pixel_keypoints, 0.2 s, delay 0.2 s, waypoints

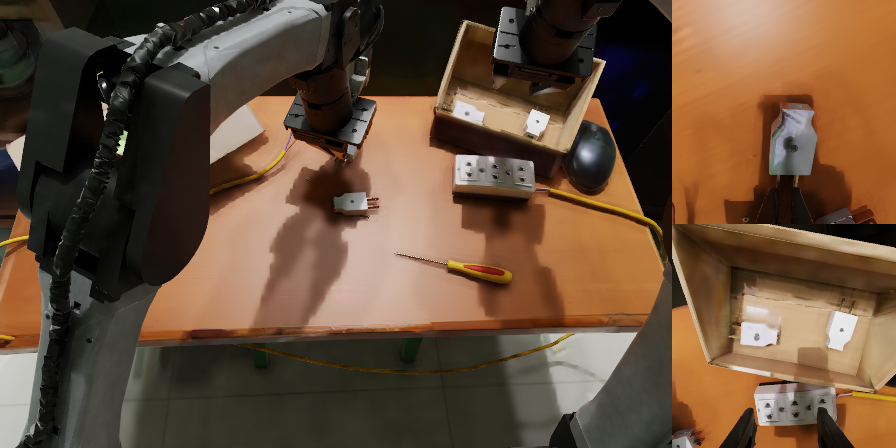R 220 -172 578, 2 22 98, 97 21 -7, 41. L 3 -102 654, 12 37 92, 93 29 -24, 10. Camera 564, 1 -46 -89

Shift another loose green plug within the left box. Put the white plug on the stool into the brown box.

R723198500656285499702298500 L493322522509403520493395517
